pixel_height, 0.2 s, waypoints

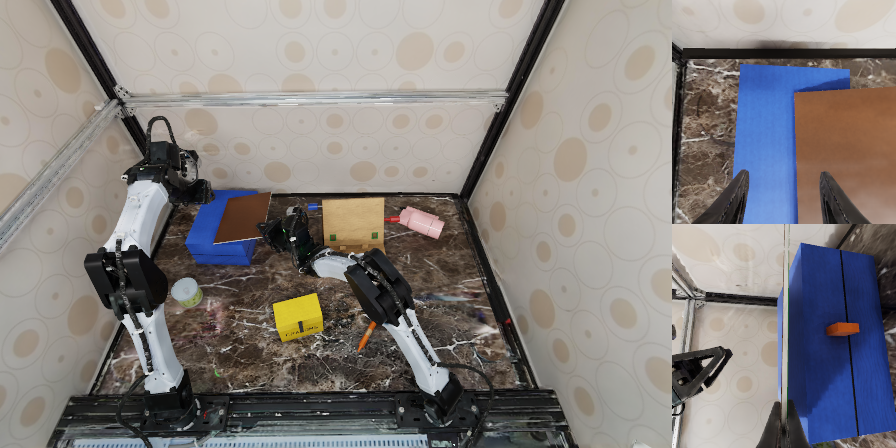R -232 741 602, -78 19 60, 21 98 -4, 4. L -400 665 657, 8 82 57, 100 -7 -4, 52. Camera 897, 0 77 64, 100 0 0

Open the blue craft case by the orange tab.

R273226180505499504496 L203196232500500500499
